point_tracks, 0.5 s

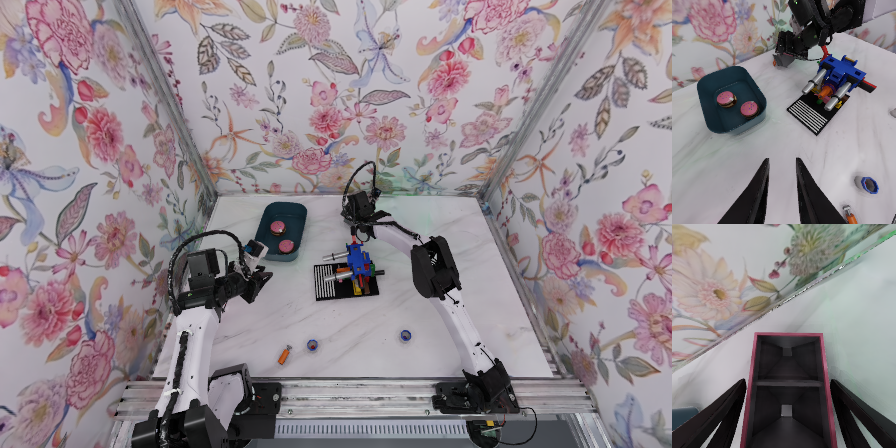R 86 -40 1105, -4 -18 98, 86 50 12, 85. L -195 134 786, 51 -13 85, 78 49 -39, 28. Camera 882, 1 -63 -77
0: (362.4, 218.9, 0.987)
1: (346.8, 206.7, 1.098)
2: (370.0, 220.6, 1.111)
10: (228.4, 286.9, 0.684)
11: (270.8, 277.9, 0.777)
12: (258.6, 268.2, 0.796)

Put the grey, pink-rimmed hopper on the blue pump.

0: (363.7, 217.2, 0.985)
1: (348.1, 205.0, 1.097)
2: (371.4, 218.9, 1.110)
10: (228.4, 287.0, 0.684)
11: (270.8, 278.1, 0.777)
12: (258.6, 268.2, 0.796)
